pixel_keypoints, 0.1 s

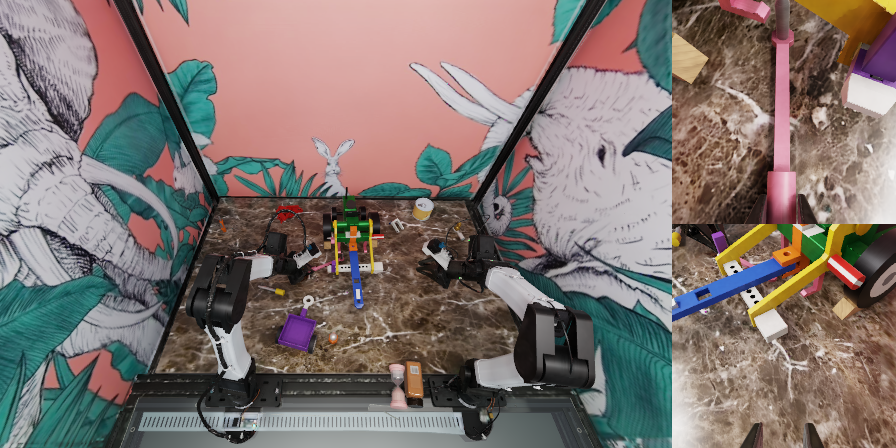R 271 137 869, -74 3 67, 49 -67 56, 22. L -93 164 976, 61 22 76, 44 70 -56, 16. Camera 880, 2 -63 -77

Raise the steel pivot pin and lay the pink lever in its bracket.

R623569500582573497586555503 L450563500476572502474565493
